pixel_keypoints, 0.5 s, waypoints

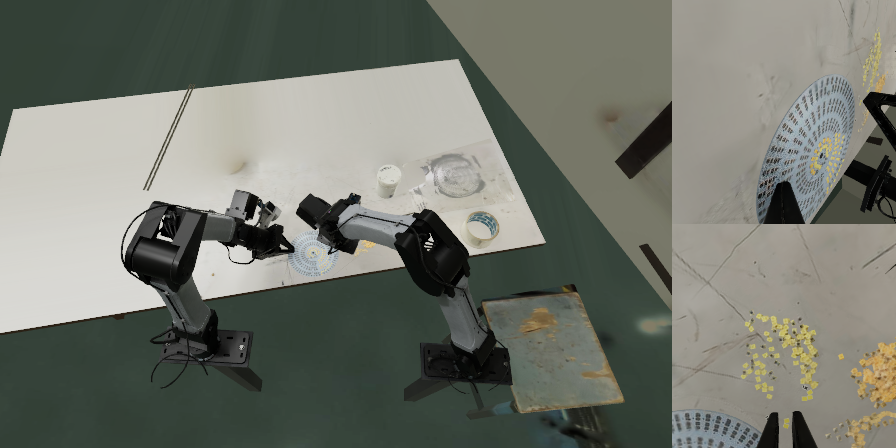R 20 42 1095, 13 15 98, 92 36 -17, 11. L -123 68 1084, 70 28 65, 71 -35 -61, 0. Camera 1000, 2 -48 -88

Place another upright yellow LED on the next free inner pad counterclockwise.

R502516504504522502511526504 L418520500458535498452540502
